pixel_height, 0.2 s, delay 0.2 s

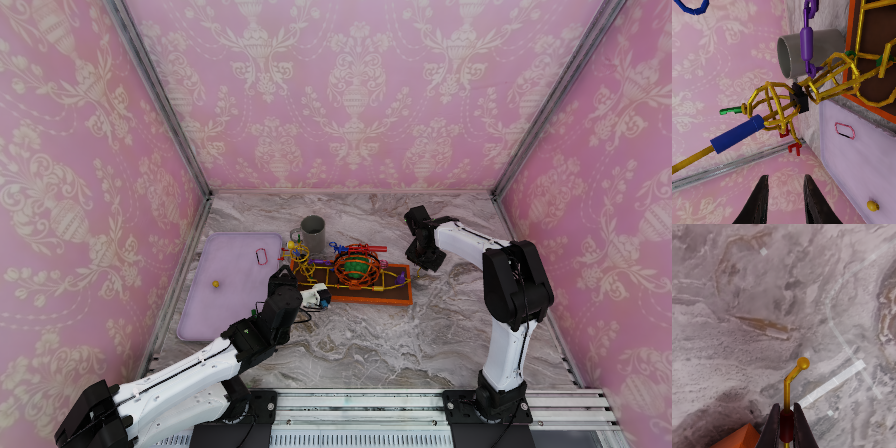R 273 832 506, 17 96 20, 78 -1 -62, 10. L -132 688 391, -4 30 95, -16 94 -31, 26. Camera 882, 0 78 63, 100 0 0

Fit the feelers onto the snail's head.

R420263107494452510490 L313285167486544504499
